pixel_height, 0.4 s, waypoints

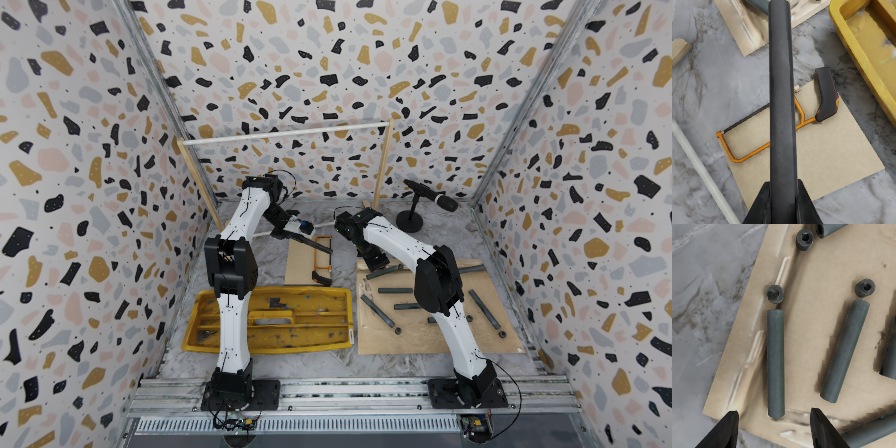R 155 794 496, 40 90 14, 34 -1 -94, 46. L -104 737 548, 54 84 -7, -44 22 -87, 14. Camera 894, 1 77 64, 100 -1 0

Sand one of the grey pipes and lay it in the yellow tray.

R379262100500500500501 L301239157499500500486
